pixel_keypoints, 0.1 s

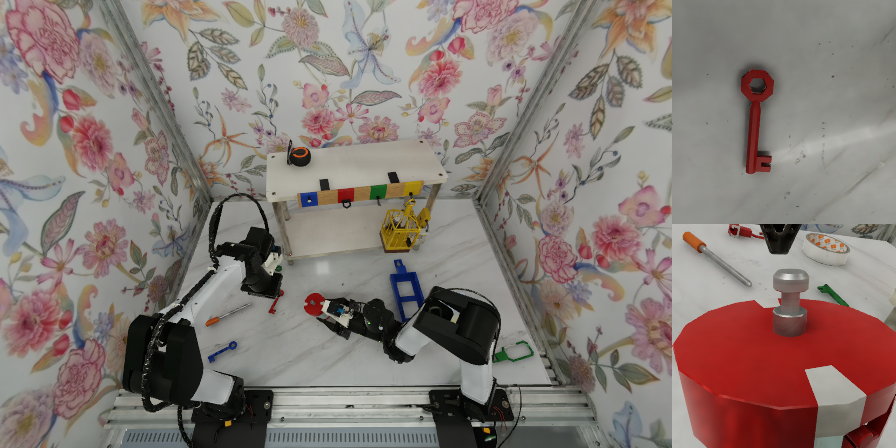R -34 252 839, -87 -16 46, 37 -84 39, 51. L -188 201 836, 15 53 83, 96 11 -24, 38. Camera 878, -1 -64 -77

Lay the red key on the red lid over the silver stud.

R525647500486636507490621488 L418589518440608526425600523
